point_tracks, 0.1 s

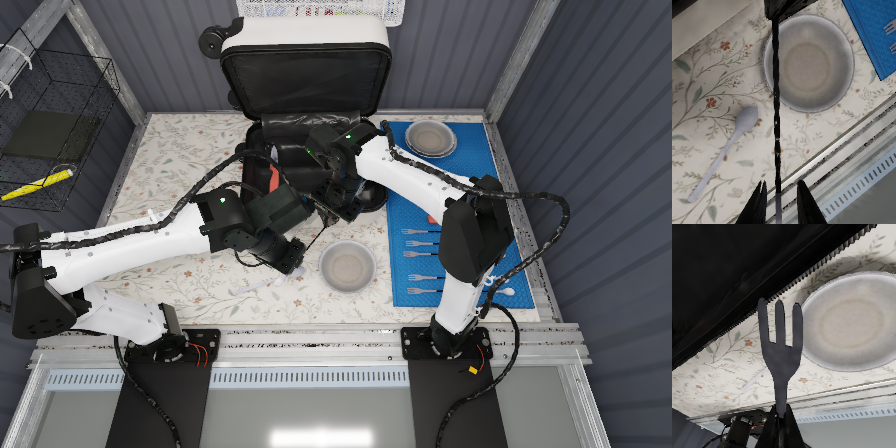R -18 -2 801, -26 57 78, 81 57 -14, 4. L -86 74 735, 30 34 89, 81 39 -43, 22. Camera 827, 1 -52 -86
0: (342.7, 188.6, 0.707)
1: (323.8, 220.0, 0.802)
2: (332.6, 226.1, 0.799)
10: (266.7, 242.7, 0.628)
11: (302.2, 264.2, 0.726)
12: (286.9, 255.4, 0.744)

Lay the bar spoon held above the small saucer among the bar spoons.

0: (345.5, 188.6, 0.706)
1: (327.1, 220.5, 0.801)
2: (334.5, 225.3, 0.799)
10: (253.8, 244.5, 0.606)
11: (292.3, 266.4, 0.703)
12: (276.4, 257.5, 0.721)
